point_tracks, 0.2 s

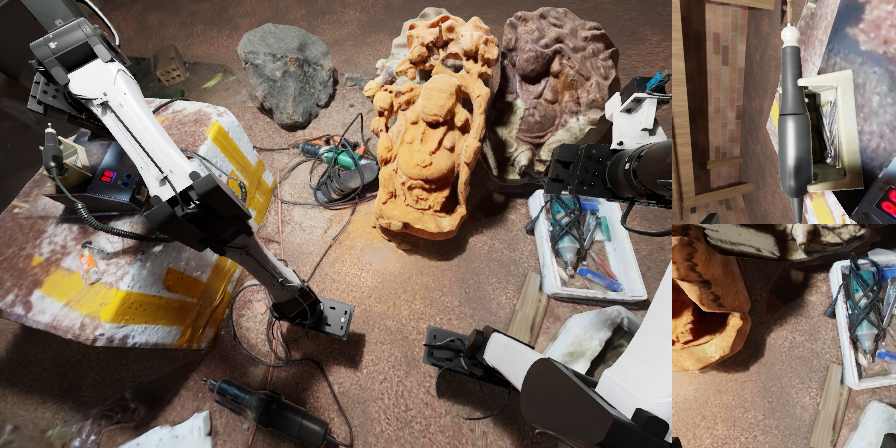R 377 -66 413, 25 -6 97, 96 18 -23, 95. L -481 -173 485, -83 32 47, 54 19 82, 66. Camera 860, -14 -42 -90
0: (652.2, 170.3, 0.297)
1: (540.3, 175.5, 0.426)
2: (628.1, 185.8, 0.400)
10: (94.9, 91.2, 0.429)
11: (97.4, 138.4, 0.520)
12: (32.4, 115.2, 0.449)

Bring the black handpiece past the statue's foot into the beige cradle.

0: (652.2, 170.3, 0.297)
1: (540.2, 175.4, 0.426)
2: (628.2, 185.7, 0.399)
10: (97.2, 86.2, 0.420)
11: (96.1, 135.4, 0.508)
12: (29.4, 109.8, 0.436)
